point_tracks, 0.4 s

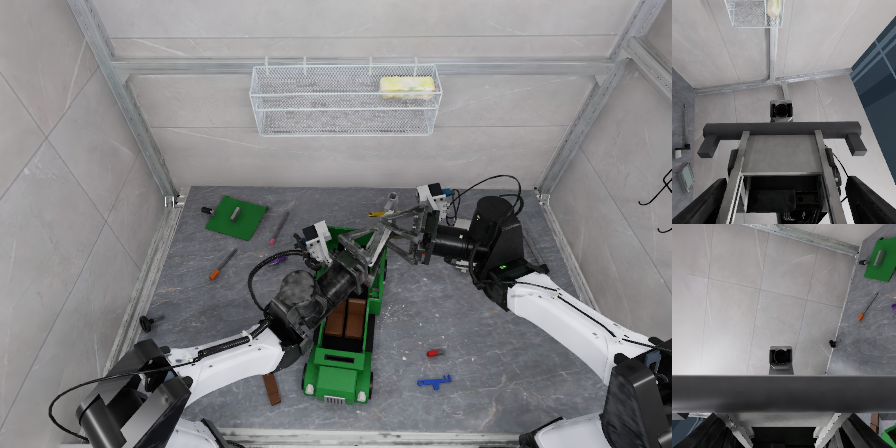R 92 11 723, -96 -18 21, 10 47 88, 70. L 76 31 710, 70 -66 27, -10 -47 -88, 87. Camera 899, 0 -63 -78
0: (452.6, 242.7, 0.698)
1: (386.2, 218.4, 0.683)
2: (385.7, 240.8, 0.762)
10: (331.3, 287.8, 0.678)
11: (377.5, 227.4, 0.663)
12: (378.0, 252.8, 0.757)

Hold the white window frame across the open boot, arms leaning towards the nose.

0: (452.6, 242.7, 0.698)
1: (386.1, 224.0, 0.701)
2: (385.8, 236.2, 0.744)
10: (330.6, 288.8, 0.681)
11: (376.2, 228.3, 0.666)
12: (376.7, 253.6, 0.761)
